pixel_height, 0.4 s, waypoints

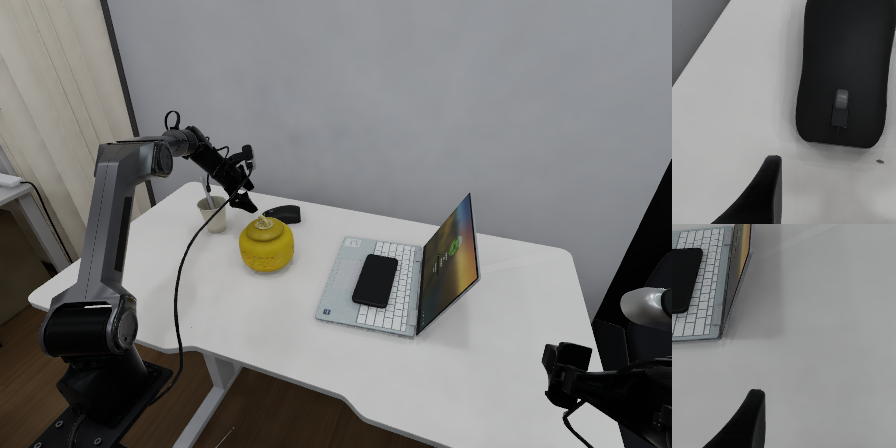R 269 326 209, 14 60 79, 96 10 -25, 100. L -236 522 867, 48 84 26, 26 15 -96, 91. Camera 620, 0 58 82, 100 0 0

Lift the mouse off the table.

R610372294 L254195103500498491501
